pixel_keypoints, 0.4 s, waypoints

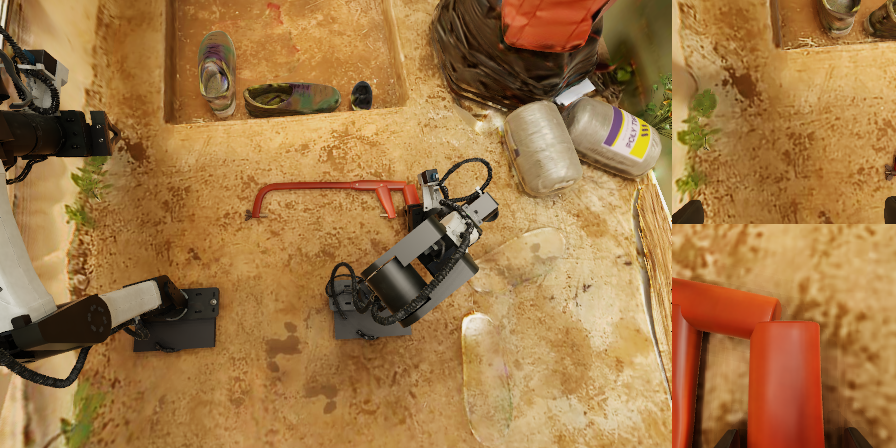R 206 -41 879, -23 -33 92, 97 -18 17, 54. L -425 -152 584, -5 -24 97, 100 -3 4, 94. Camera 853, 3 -25 -97

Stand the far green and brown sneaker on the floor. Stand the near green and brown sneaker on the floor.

R603501501565483502594476504 L195366500
